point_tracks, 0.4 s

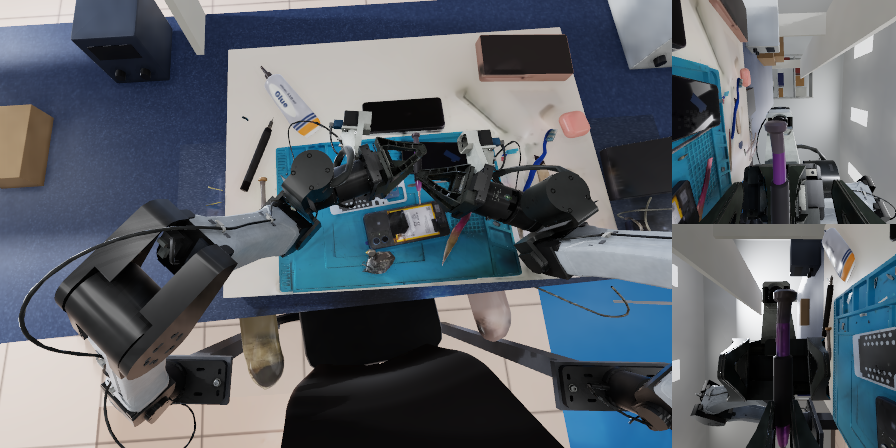R 145 -77 508, -94 -33 8, 1 21 98, 11. L 128 -108 508, 94 -34 6, -1 -20 -98, 63. Camera 608, -1 -22 -98
0: (494.2, 201.4, 0.498)
1: (425.9, 174.3, 0.493)
2: (420.8, 181.1, 0.523)
10: (345.5, 182.8, 0.501)
11: (419.9, 148.0, 0.467)
12: (407.8, 168.6, 0.549)

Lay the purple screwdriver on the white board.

0: (494.2, 201.4, 0.498)
1: (424.9, 175.6, 0.498)
2: (421.6, 179.9, 0.518)
10: (346.5, 184.2, 0.502)
11: (420.7, 149.2, 0.470)
12: (408.3, 170.6, 0.552)
